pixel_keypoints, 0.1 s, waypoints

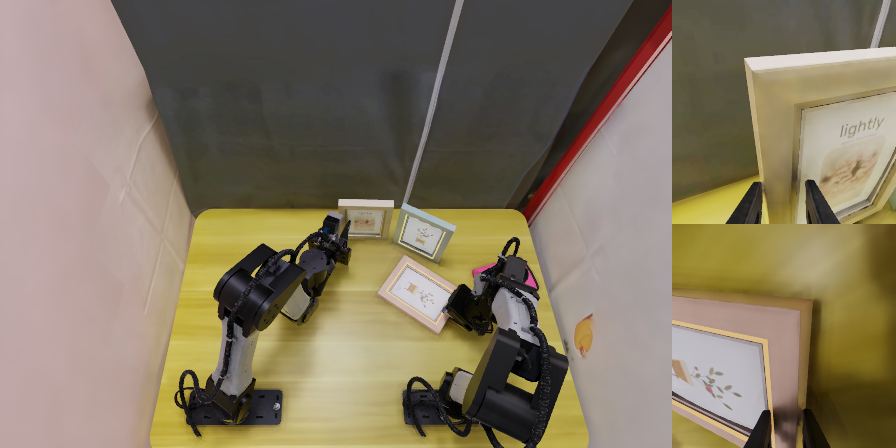R 268 208 971, -33 27 91, 74 67 7, 20. L 15 -2 1009, 39 -77 51, 92 32 -21, 27. Camera 966, 0 -51 -86

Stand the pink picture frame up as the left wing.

R647622495610625496617633495 L487556500510499505502495499
